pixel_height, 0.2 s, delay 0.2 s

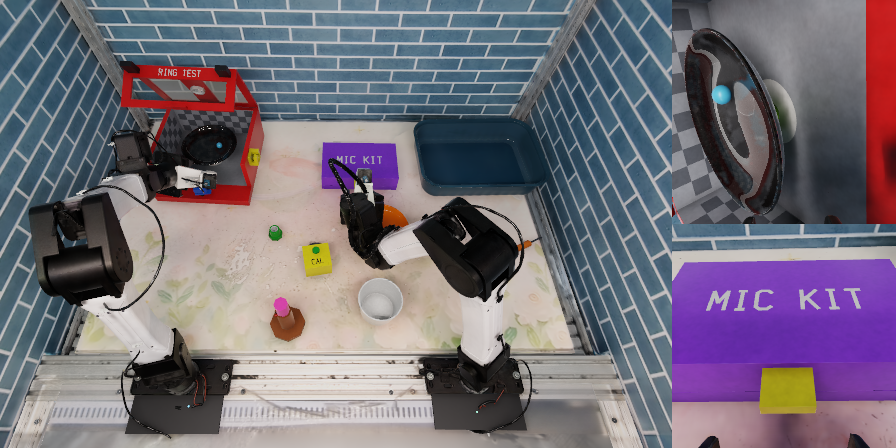R 71 771 551, 1 37 93, 100 0 -1, 56. L -372 733 601, 17 66 73, -15 75 -64, 31. Camera 833, 1 86 51, 100 -1 0

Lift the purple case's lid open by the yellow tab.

R360187048499500500501 L194164088501500501499
